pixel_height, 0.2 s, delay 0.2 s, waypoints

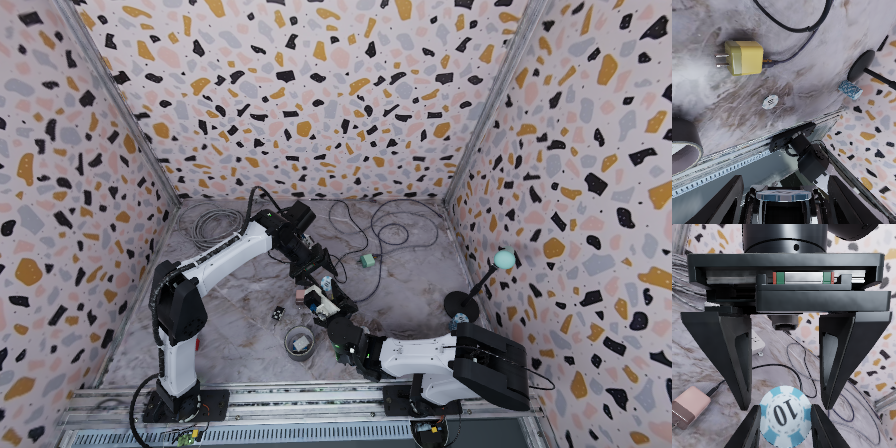R -5 700 375, -27 9 96, 78 -56 27, 38. L -13 701 403, 62 75 -21, 78 -56 28, 63. Camera 887, 2 76 65, 100 -3 0

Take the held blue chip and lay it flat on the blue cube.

R328288187499501500495 L325279186499501501495
